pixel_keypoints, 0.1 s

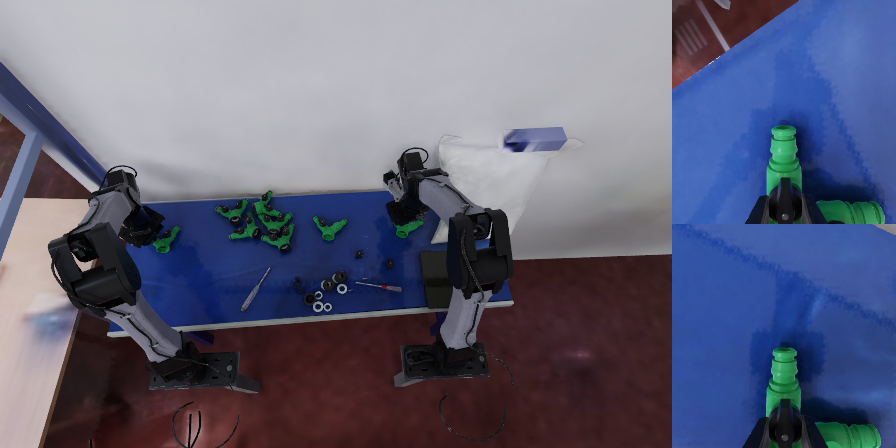R 185 -18 1034, -8 31 95, 90 -38 20, 20. L -522 39 1010, -16 39 90, 46 -78 42, 20. Camera 951, 0 -46 -89

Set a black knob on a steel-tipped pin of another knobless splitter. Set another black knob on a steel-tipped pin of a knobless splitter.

R575468500559494501568488499 L303495500321514498313527502
